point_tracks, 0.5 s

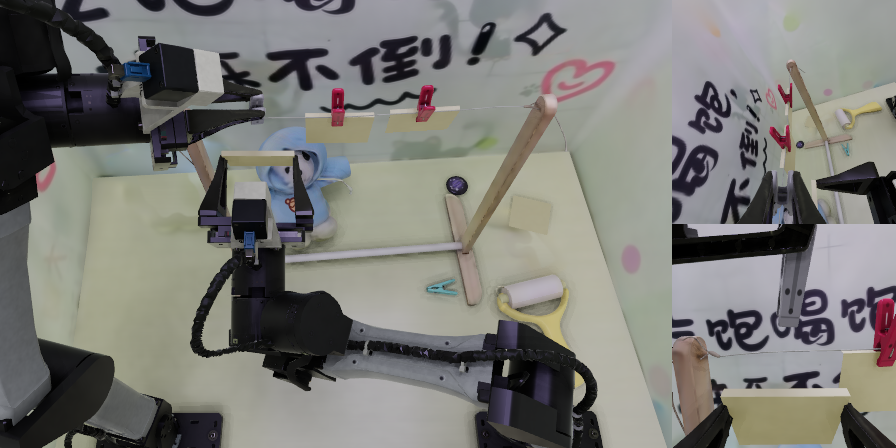R -85 -64 533, -1 -99 14, 100 0 8, 77. L -79 -108 436, 92 -12 37, 12 99 4, 15. Camera 872, 0 -41 -91
0: (258.6, 275.3, 0.517)
1: (215.2, 166.6, 0.529)
2: (302.9, 167.1, 0.537)
10: (103.9, 109.7, 0.392)
11: (251.5, 124.3, 0.436)
12: (246.7, 85.8, 0.435)

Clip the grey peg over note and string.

0: (256.1, 270.2, 0.523)
1: (213.8, 163.3, 0.535)
2: (296.1, 161.9, 0.539)
10: (102.2, 107.4, 0.390)
11: (250.6, 118.4, 0.433)
12: (246.4, 85.5, 0.432)
